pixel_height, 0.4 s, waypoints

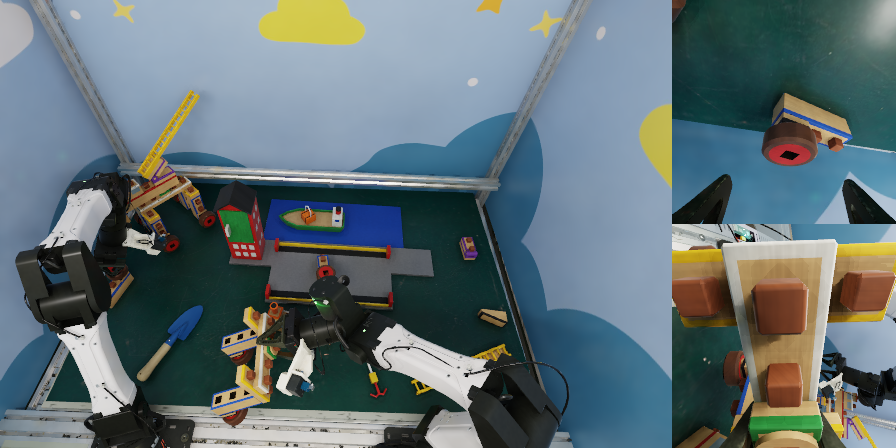R -116 723 265, -91 40 -9, -41 -90 15, 31. L -537 796 507, -32 94 -9, 23 -1 -97, 80. Camera 901, 3 78 62, 100 -3 0

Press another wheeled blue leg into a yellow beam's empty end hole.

R261343177508500505469 L116259105500500500501
